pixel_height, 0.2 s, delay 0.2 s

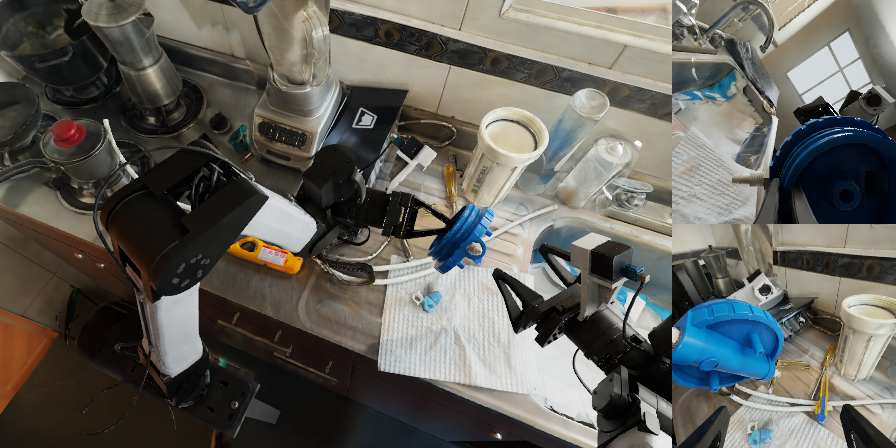R 247 490 205, -47 23 85, 88 9 46, 80. L 161 517 278, 96 -2 -29, -18 -83 -53, 10. Camera 706, 0 88 48, 100 0 0

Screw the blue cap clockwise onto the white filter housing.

R505257224524476507513 L443232176436511526490
